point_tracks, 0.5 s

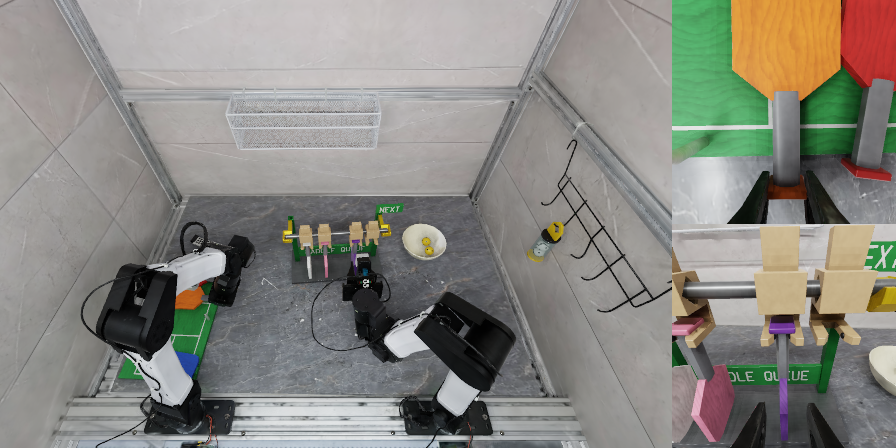R 62 116 873, -7 -70 71, 100 -5 5, 30. L -337 217 937, -37 54 76, 6 -80 60, 25. Camera 890, 0 -64 -77
0: (364.2, 304.3, 0.788)
1: (349.2, 266.7, 0.872)
2: (367.3, 265.6, 0.874)
10: (226.7, 281.0, 0.846)
11: (224.2, 290.1, 0.951)
12: (220.0, 304.5, 0.924)

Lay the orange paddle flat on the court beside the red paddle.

0: (364.5, 304.6, 0.788)
1: (349.7, 267.2, 0.873)
2: (367.5, 266.0, 0.875)
10: (225.3, 283.2, 0.848)
11: (219.6, 297.1, 0.940)
12: (217.7, 303.4, 0.928)
